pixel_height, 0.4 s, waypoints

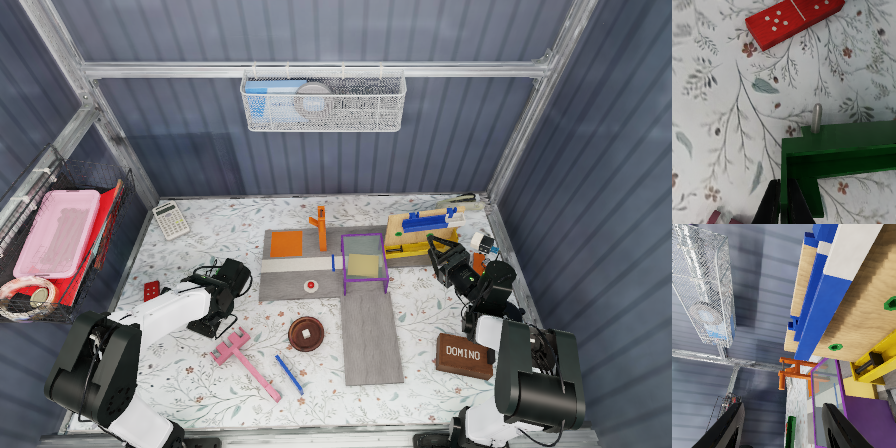R 228 726 518, -51 5 86, 22 97 7, 53. L -340 858 397, -50 84 23, 28 -10 96, 3. Camera 925, -1 78 63, 100 1 0

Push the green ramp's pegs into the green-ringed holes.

R418251211511506496495 L212310105505512488497
